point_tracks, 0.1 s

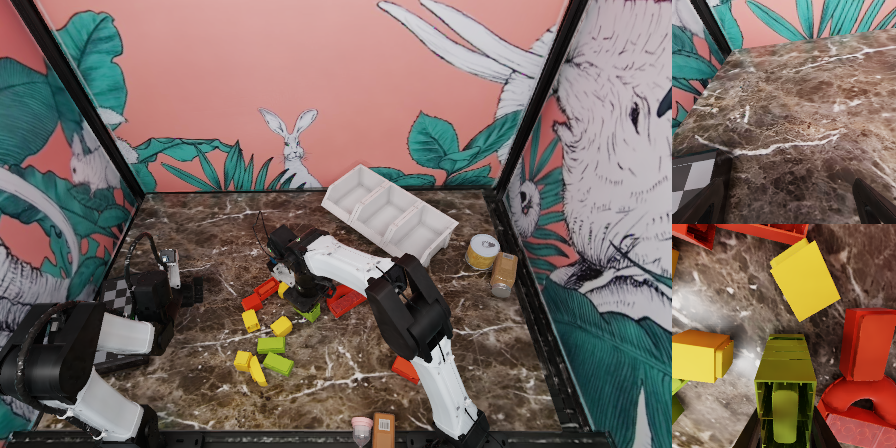R -67 191 917, -5 59 81, 62 -62 49, 31. L -403 135 968, -19 -38 91, 98 1 21, 91. Camera 882, -3 -65 -76
0: (307.8, 279.8, 0.821)
1: (301.3, 311.1, 0.905)
2: (315.1, 295.9, 0.930)
10: (167.1, 304.1, 0.860)
11: (200.1, 276.7, 0.980)
12: (153.3, 277.7, 0.957)

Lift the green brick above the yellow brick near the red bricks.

0: (309.1, 282.3, 0.843)
1: (306.6, 310.8, 0.930)
2: (312.0, 305.1, 0.940)
10: (167.1, 304.0, 0.860)
11: (200.1, 276.7, 0.980)
12: (153.3, 277.7, 0.957)
